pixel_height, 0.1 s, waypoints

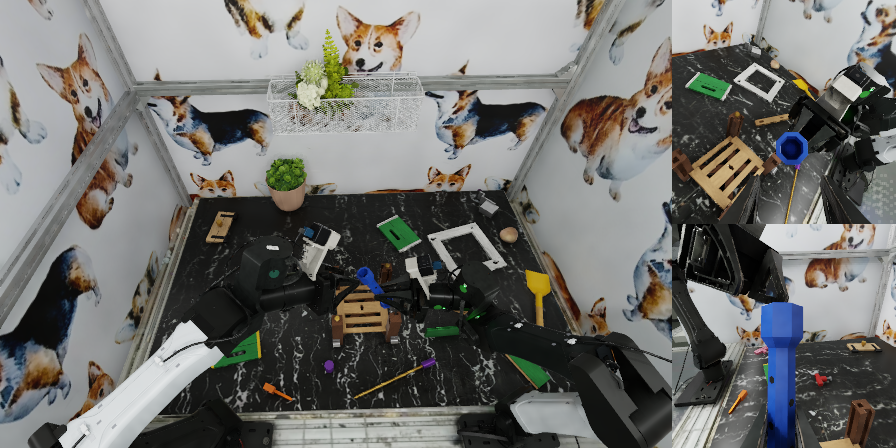R 83 646 356, -100 -3 5, 5 7 100, 18. L 11 569 344, 80 41 43, 58 -38 -72, 44. Camera 891, -1 76 64, 100 1 0

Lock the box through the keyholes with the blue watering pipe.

R380293244499501499482 L355278312499499500500
